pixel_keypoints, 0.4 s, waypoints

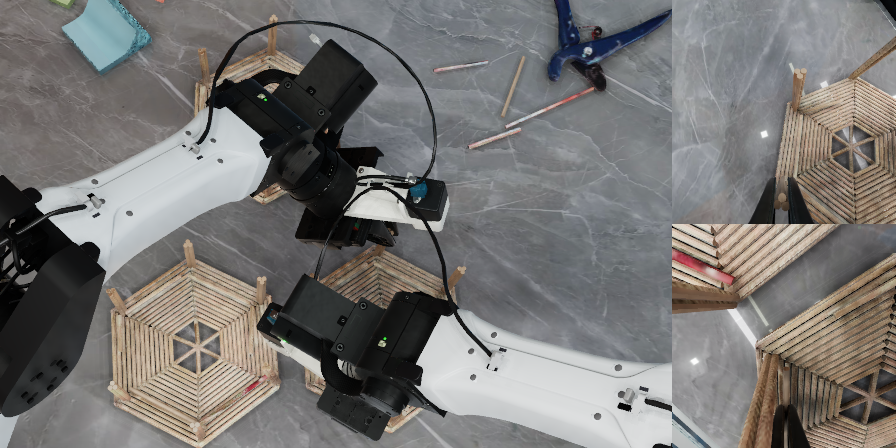R 22 167 843, -14 31 94, 48 -81 33, 4. L 52 10 851, 58 46 67, -33 89 -33, 10. Camera 875, 5 -35 -94

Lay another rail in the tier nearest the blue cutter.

R541721511519760511527736509 L481428500546531501553499499
